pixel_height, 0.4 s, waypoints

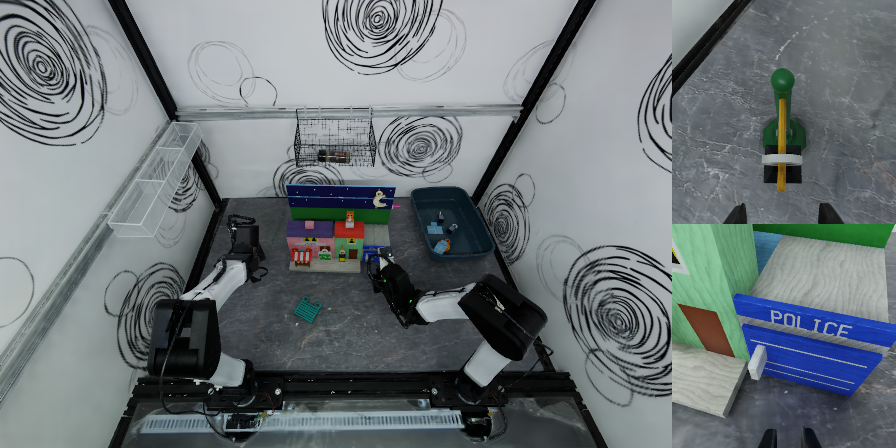R 148 813 483, -20 47 86, 97 -1 23, 14. L -304 765 511, -36 70 62, 87 0 50, 36. Camera 890, 0 77 64, 100 0 0

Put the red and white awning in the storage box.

R333274084506521498573 L235257157500505499501
